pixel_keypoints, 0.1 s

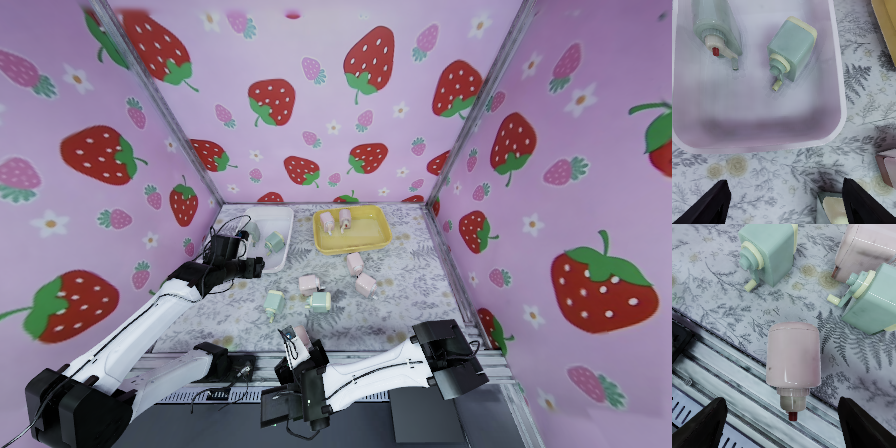R -105 372 578, -32 7 94, 87 -37 33, 79. L -302 143 707, 5 8 100, 100 5 -6, 79. Camera 801, 0 -64 -77

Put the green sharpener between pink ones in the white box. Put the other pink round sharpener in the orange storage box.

R472733495447706496481675498 L399605446433597457401596450
